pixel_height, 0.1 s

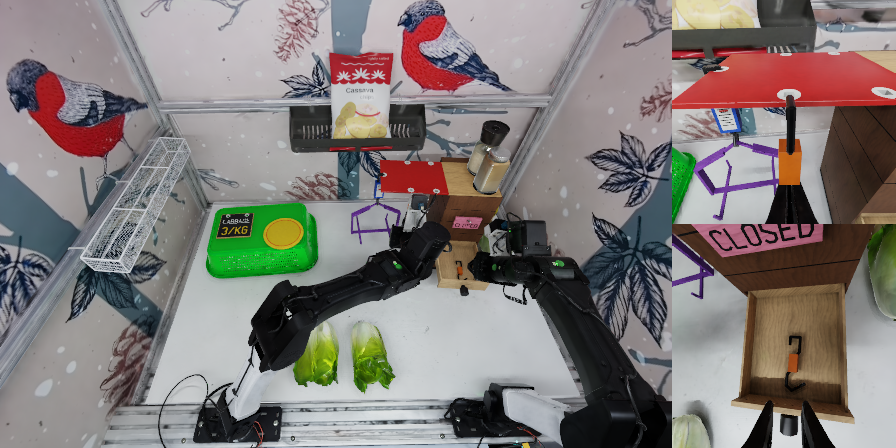R 350 677 438, -16 80 57, 97 23 -5, 21. L 181 595 541, 7 18 98, 100 2 -8, 3. Camera 884, -1 75 66, 100 1 0

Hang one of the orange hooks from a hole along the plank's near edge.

R476267207500500500499 L409215289501499499497
